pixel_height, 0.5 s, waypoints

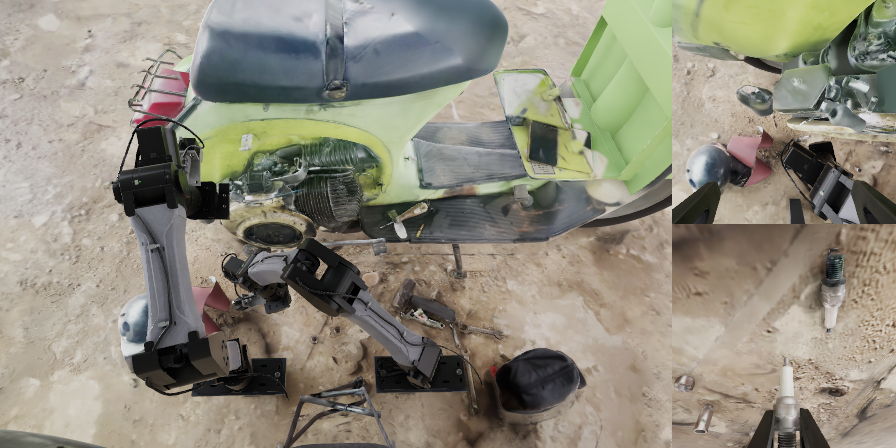R -129 1057 379, 21 97 13, -27 -7 96, 18. L -259 651 428, -2 88 47, 100 0 5, 92. Camera 1142, 2 86 51, 100 -2 0

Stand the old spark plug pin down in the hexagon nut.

R300298101508488449482 L202205491
